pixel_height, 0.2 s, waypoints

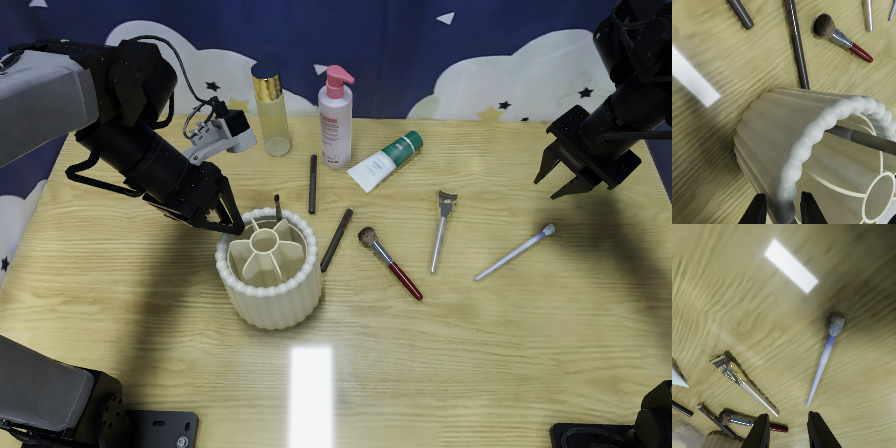R 284 508 383, -23 97 6, 64 20 -74, 26. L -139 499 316, 53 84 -10, 69 -50 -52, 24. Camera 616, -1 85 53, 100 1 0

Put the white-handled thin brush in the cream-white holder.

R566200094470512502501 L229223117499500501496
